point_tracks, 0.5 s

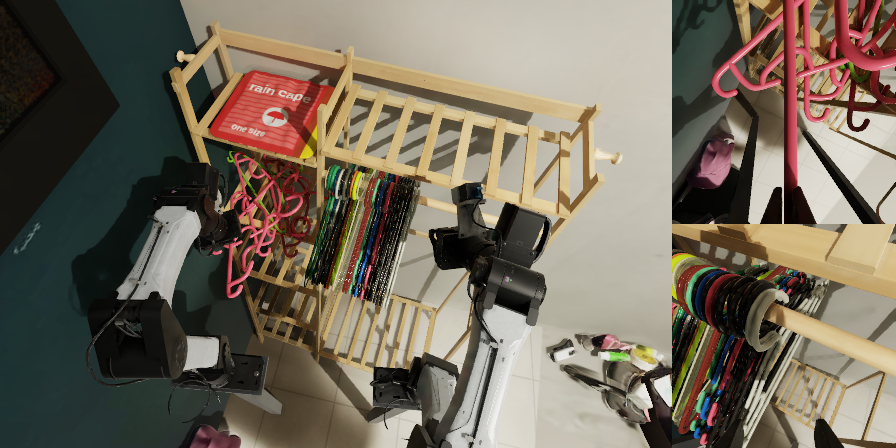R 209 18 709, -22 -30 93, 98 -8 21, 44. L -254 35 869, 5 29 96, 96 -29 3, 8. Camera 921, 1 -51 -86
0: (480.1, 256.9, 0.597)
1: (428.5, 234.8, 0.702)
2: (458.6, 232.1, 0.715)
10: (209.7, 224.3, 0.754)
11: (234.8, 237.0, 0.870)
12: (223.3, 240.4, 0.869)

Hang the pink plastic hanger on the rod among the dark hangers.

0: (455.6, 239.3, 0.579)
1: (397.5, 226.3, 0.675)
2: (426.4, 221.7, 0.698)
10: (210.3, 234.1, 0.717)
11: (238.8, 251.2, 0.826)
12: (230.5, 254.4, 0.826)
